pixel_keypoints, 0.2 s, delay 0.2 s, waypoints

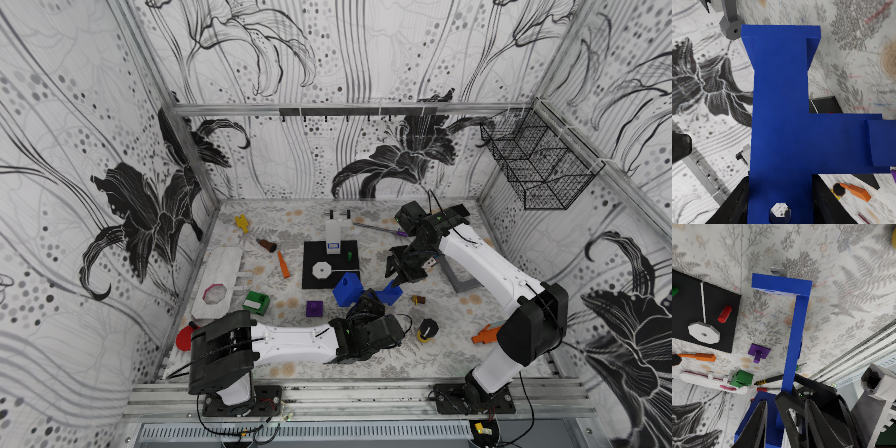R 155 152 783, -38 65 65, 39 76 -53, 30. L 87 208 800, 18 -38 91, -49 76 41, 40. Camera 895, -1 -64 -77

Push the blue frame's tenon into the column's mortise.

R577550507551579501558598505 L530666493531614475535608493
